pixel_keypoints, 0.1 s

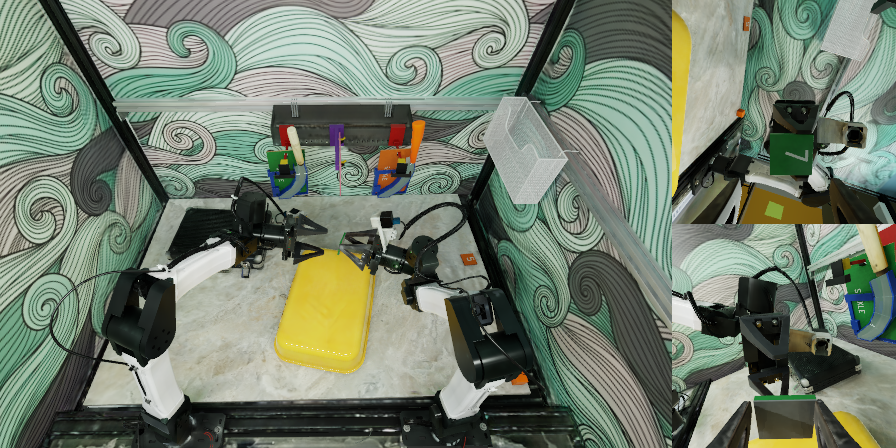R 27 44 813, -95 -30 12, 27 -52 81, 42. L -39 44 826, 99 13 10, 16 -80 -57, 61. Camera 908, 0 -64 -77

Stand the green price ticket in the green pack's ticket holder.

R558552504510533523512527481 L438517504488505502482546506
